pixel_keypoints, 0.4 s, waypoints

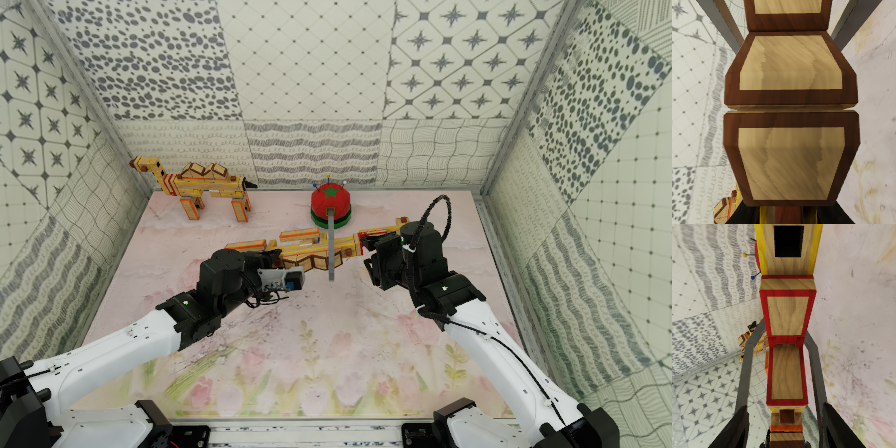R 68 59 760, -52 -22 83, 15 93 34, 51. L -131 79 788, 48 -37 80, 14 93 35, 31. Camera 869, 0 -63 -77

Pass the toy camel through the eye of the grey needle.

R567566499528515497532562500 L414590497449556491448544504
